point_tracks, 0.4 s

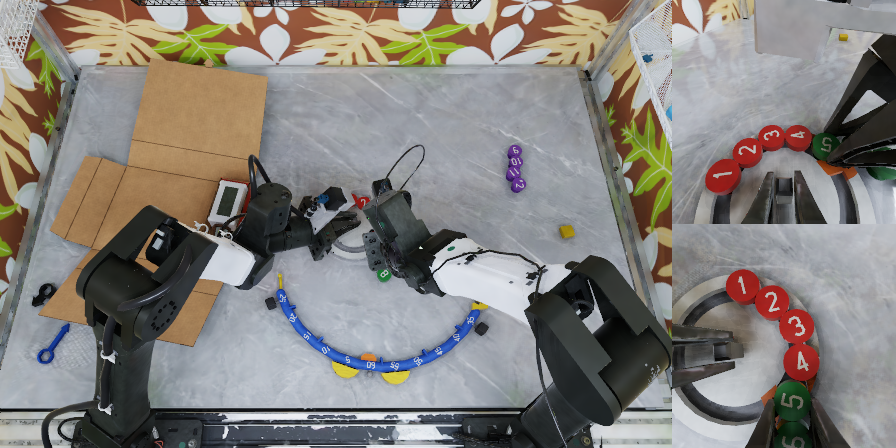R 88 26 897, -14 -13 98, 96 -24 11, 25. L 30 -6 899, 87 -18 46, 37 85 -38, 11. Camera 854, 0 -41 -91
0: (402.2, 249.8, 0.779)
1: (372.5, 241.2, 0.894)
2: (395.7, 235.2, 0.899)
10: (292.7, 232.7, 0.844)
11: (355.5, 227.8, 0.894)
12: (349.2, 213.7, 0.905)

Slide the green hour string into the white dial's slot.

0: (393.0, 236.1, 0.791)
1: (375.0, 225.4, 0.908)
2: (385.6, 224.2, 0.909)
10: (293.0, 232.7, 0.844)
11: (354.7, 225.3, 0.895)
12: (350.5, 216.1, 0.903)
